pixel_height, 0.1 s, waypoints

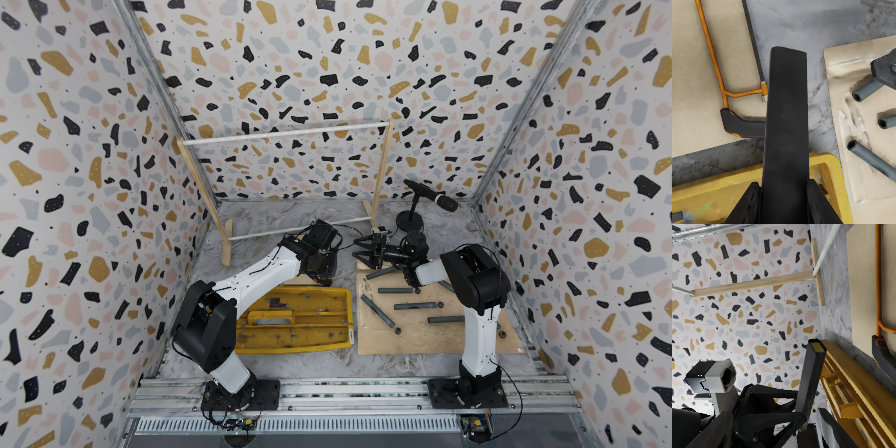R 78 742 514, -98 1 19, -2 99 -17, 53. L -20 752 446, 23 90 38, 97 -17 -19, 30. Camera 894, 1 77 64, 100 -1 0

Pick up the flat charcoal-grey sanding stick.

R357249150500500500499 L329260171509499494470
